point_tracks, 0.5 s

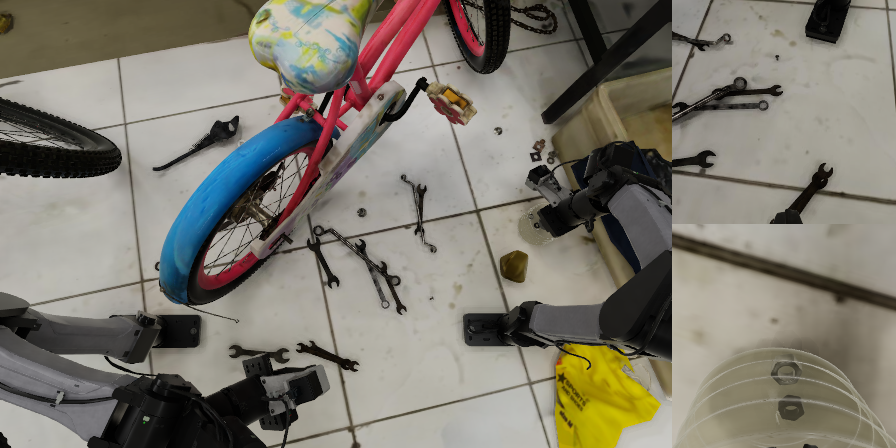R 478 -3 853, 1 23 97, 88 -46 10, 13. L -43 232 594, 72 -12 68, 34 92 -19, 0. Camera 874, 1 -21 -98
0: (579.1, 208.4, 0.736)
1: (540.1, 225.9, 0.852)
2: (552.0, 219.2, 0.855)
10: (241.4, 404.5, 0.513)
11: (311.0, 376.5, 0.593)
12: (306.9, 363.9, 0.596)

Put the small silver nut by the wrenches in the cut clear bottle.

0: (579.7, 207.4, 0.735)
1: (537.4, 226.0, 0.849)
2: (554.7, 216.4, 0.854)
